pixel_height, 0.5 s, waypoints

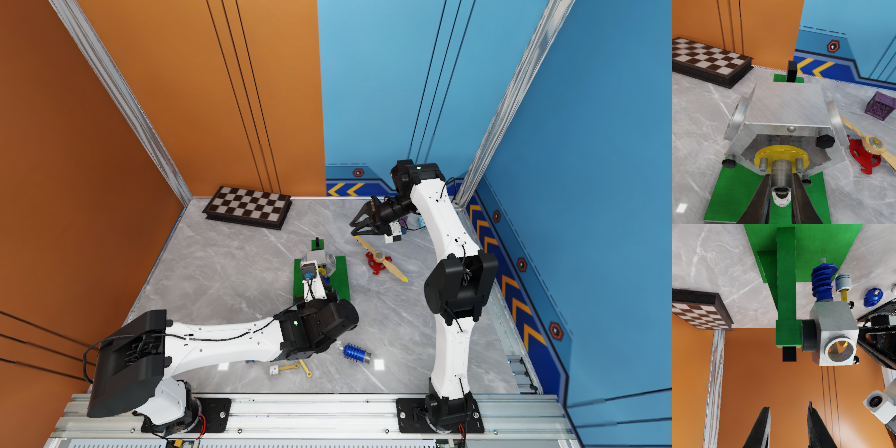R 47 555 451, -80 59 -6, 6 -2 -100, 27. L -53 636 338, -4 33 94, 99 -12 9, 15. Camera 796, -1 77 64, 100 1 0

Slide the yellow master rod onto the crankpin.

R355228241500500500499 L319280156500499501485
